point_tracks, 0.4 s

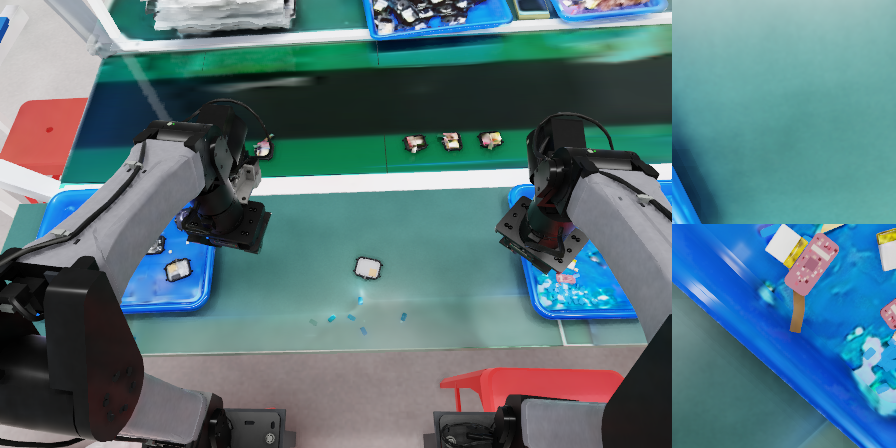R 296 45 650, 21 38 90, 71 58 -41, 29. L -156 30 677, 3 45 89, 98 17 -12, 62. Camera 702, -5 -46 -89
0: (547.4, 223.7, 0.542)
1: (514.6, 243.6, 0.660)
2: (543.3, 263.1, 0.640)
10: (217.8, 205.8, 0.570)
11: (263.2, 247.3, 0.672)
12: (214.7, 238.4, 0.681)

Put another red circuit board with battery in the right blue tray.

0: (650.3, 211.9, 0.554)
1: (591.2, 239.8, 0.668)
2: (618.5, 255.0, 0.654)
10: (314.7, 208.8, 0.564)
11: (347.0, 250.0, 0.666)
12: (296.4, 242.0, 0.676)
